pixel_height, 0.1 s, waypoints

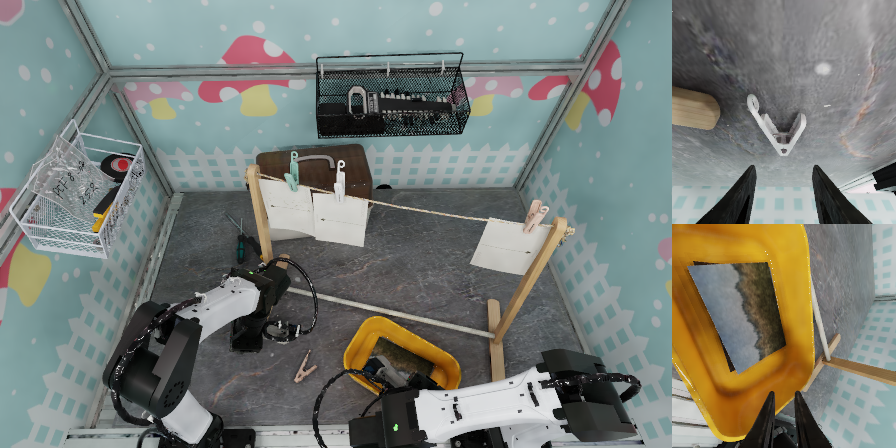R 168 810 211, 26 74 61, 52 -65 56, 18. L -227 885 326, -35 94 -4, 9 -1 -100, 49. Camera 930, 0 79 61, 100 0 0

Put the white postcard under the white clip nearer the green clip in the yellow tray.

R405364150477516562506 L248322136512518477506
